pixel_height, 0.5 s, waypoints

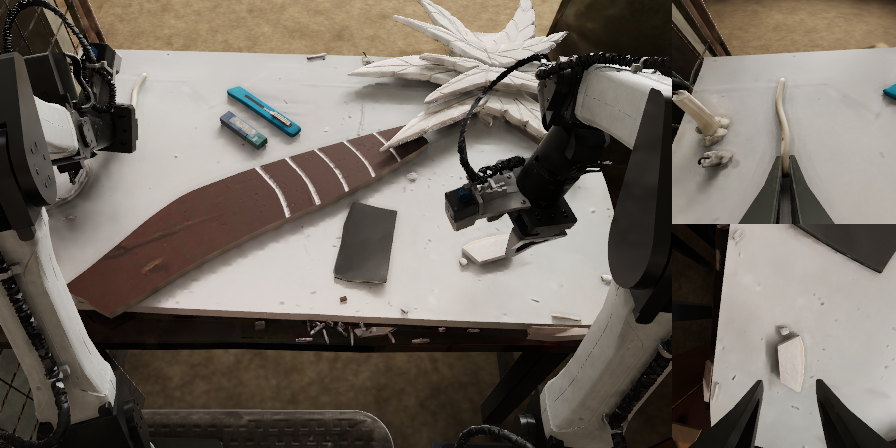R 231 643 406, -20 98 -6, -27 1 96, 53. L -314 677 625, 11 64 76, 99 -2 -12, 8. Camera 692, 2 84 54, 100 -2 0

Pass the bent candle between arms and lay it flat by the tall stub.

R504233050500500500501 L121116020503498502492
